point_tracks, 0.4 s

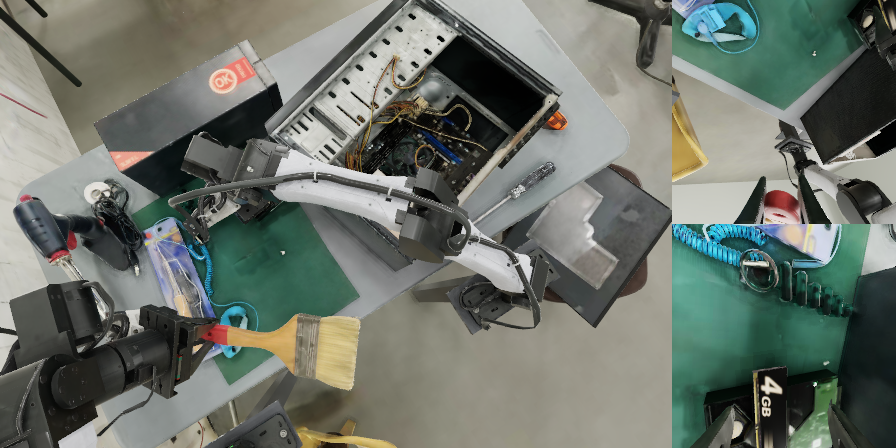R -206 -53 750, -42 11 90, -62 -76 -20, 65. L -179 152 533, 45 -5 89, 13 -98 -12, 20. Camera 796, 0 -20 -98
0: (244.5, 185.4, 0.641)
1: (247.2, 213.7, 0.758)
2: (218.2, 180.8, 0.741)
10: (130.1, 363.5, 0.426)
11: (211.0, 317.6, 0.530)
12: (208.5, 344.5, 0.535)

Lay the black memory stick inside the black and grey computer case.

0: (245.8, 187.6, 0.653)
1: (249.6, 216.8, 0.769)
2: (220.2, 184.7, 0.754)
10: (130.3, 363.4, 0.426)
11: (210.5, 324.3, 0.532)
12: (209.3, 337.7, 0.534)
